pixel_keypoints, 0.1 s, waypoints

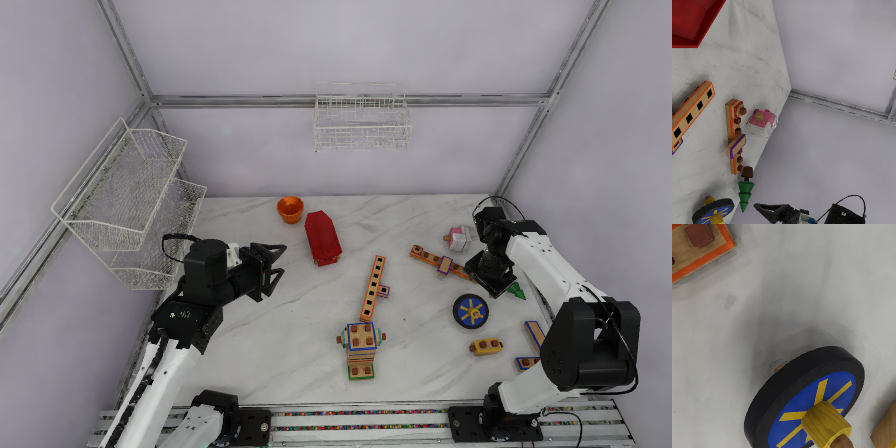R 382 162 845, 15 58 80, 56 62 -55, 55. L -121 79 708, 57 -27 77, 15 -89 -43, 55. Camera 878, 0 -65 -76

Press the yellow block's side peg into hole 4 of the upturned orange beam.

R687595457653615453671651451 L400587500446529498443577501
